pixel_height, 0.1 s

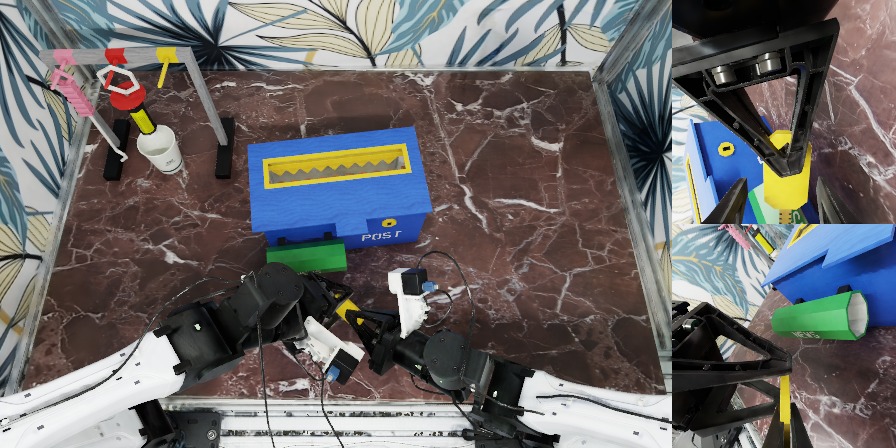R 14 728 162, -79 29 54, 57 68 46, 6. L -11 724 178, 68 66 32, -43 72 -55, 53. Camera 867, -2 92 40, 100 2 0

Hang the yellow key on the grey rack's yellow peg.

R354316139500500500494 L338306142501501500496
